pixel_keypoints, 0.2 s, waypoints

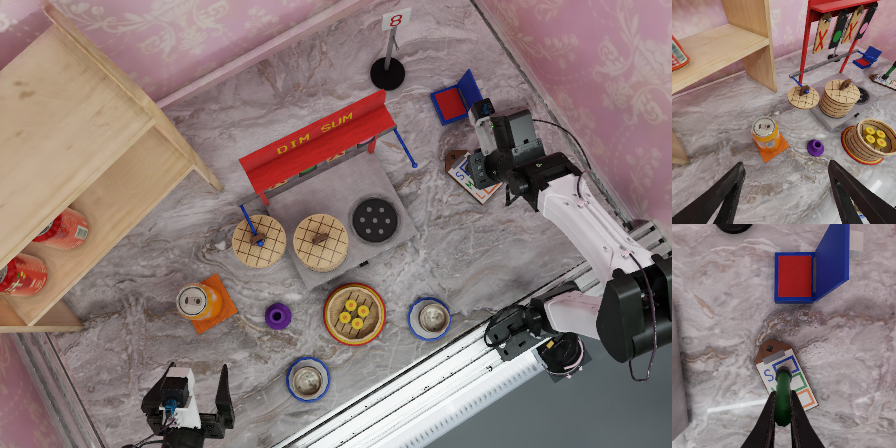R 276 -125 1094, -16 -21 96, 94 -34 8, 14. L -211 228 875, 4 -77 64, 100 4 -1, 78. Camera 1144, 0 -18 -98

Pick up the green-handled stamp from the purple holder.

R693427456658413461668409460 L347841500397724500331720500
